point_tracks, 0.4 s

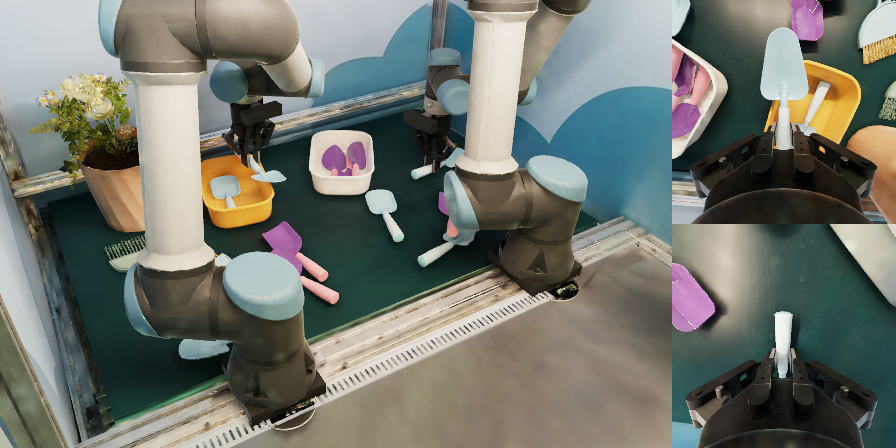R 254 -162 1569, -1 80 60, -67 -45 59, 20. L -202 -158 1413, -1 80 60, -80 35 -49, 20. Camera 830, 0 -80 -59
0: (436.7, 122.1, 1.498)
1: (437.5, 165.9, 1.557)
2: (426.0, 160.1, 1.581)
10: (247.3, 111.8, 1.342)
11: (244.1, 160.3, 1.403)
12: (258.6, 155.3, 1.423)

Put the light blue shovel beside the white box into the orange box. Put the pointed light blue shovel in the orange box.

0: (436.7, 122.1, 1.497)
1: (434.6, 164.5, 1.563)
2: (428.8, 161.5, 1.575)
10: (234.9, 131.9, 1.400)
11: (235.4, 175.7, 1.469)
12: (243.4, 174.4, 1.474)
